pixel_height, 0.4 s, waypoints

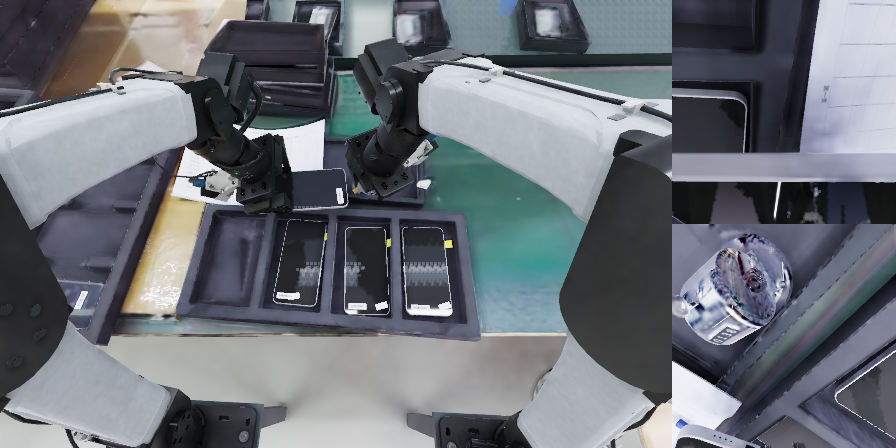R 33 452 322, -27 95 16, 49 27 -83, 11. L -100 457 321, 38 91 16, -8 -14 99, 76. Camera 551, -2 88 48, 100 3 0

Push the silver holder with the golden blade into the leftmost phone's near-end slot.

R362190088497501499489 L286189094500500500484
